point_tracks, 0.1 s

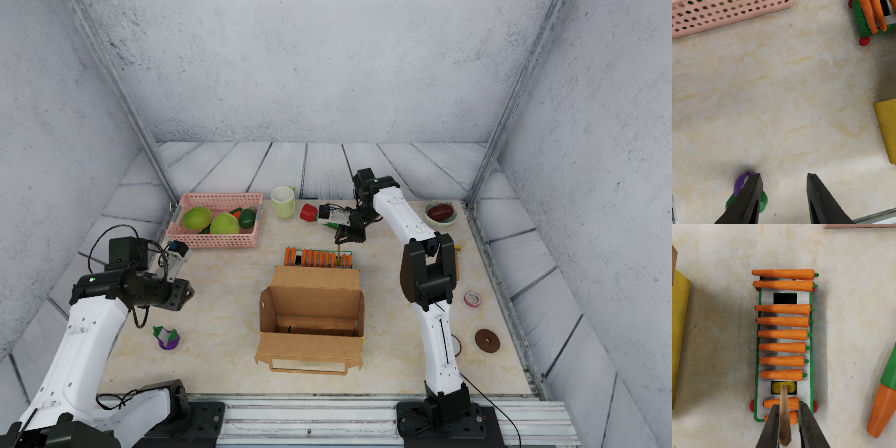R 7 45 935, -56 55 63, 1 -75 66, 14. L -371 165 768, 12 22 97, 97 19 -17, 34. Camera 875, 1 -66 -75
0: (363.1, 216.6, 0.860)
1: (338.4, 243.7, 0.924)
2: (338.4, 234.9, 0.947)
10: (149.4, 291.2, 0.652)
11: (193.6, 294.5, 0.763)
12: (173.9, 289.4, 0.772)

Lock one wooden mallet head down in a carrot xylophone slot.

0: (363.1, 216.6, 0.860)
1: (338.3, 244.8, 0.922)
2: (338.4, 233.9, 0.949)
10: (149.5, 291.3, 0.652)
11: (193.8, 294.5, 0.763)
12: (173.7, 289.3, 0.772)
